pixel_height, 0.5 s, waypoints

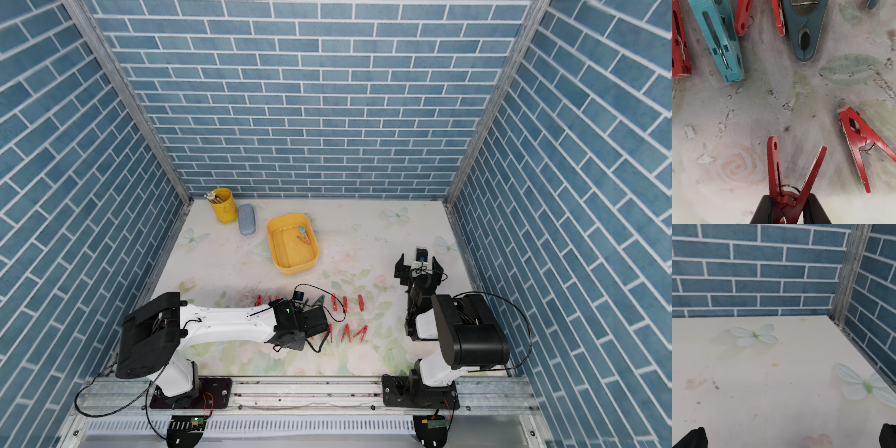R 275 751 485, 22 13 97, 97 -11 -20, 92. L -129 833 272, -11 95 29, 97 17 -19, 18. Camera 879, 1 77 64, 100 -1 0

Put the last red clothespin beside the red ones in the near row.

R418259128 L289335027505493498513
